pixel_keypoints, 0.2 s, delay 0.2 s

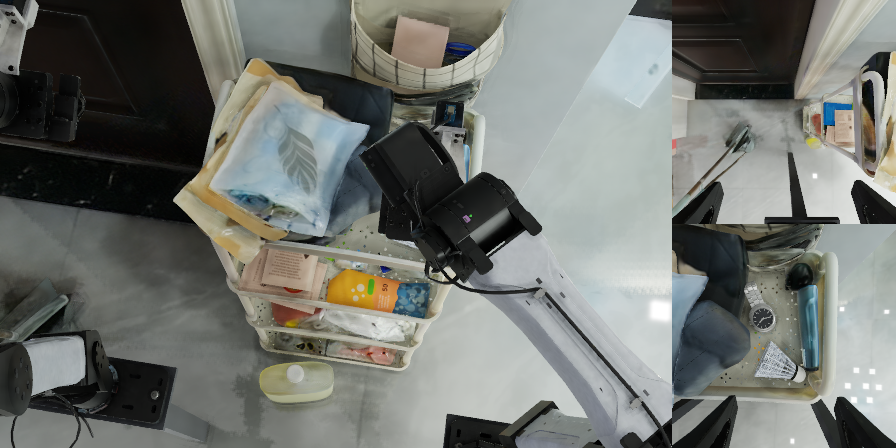R 113 -24 903, 8 -15 99, 99 12 -6, 73. L -329 -136 857, 6 -15 99, 99 15 -4, 95. Camera 1299, 0 -32 -95

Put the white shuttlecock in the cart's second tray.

R619493523559486515632464526
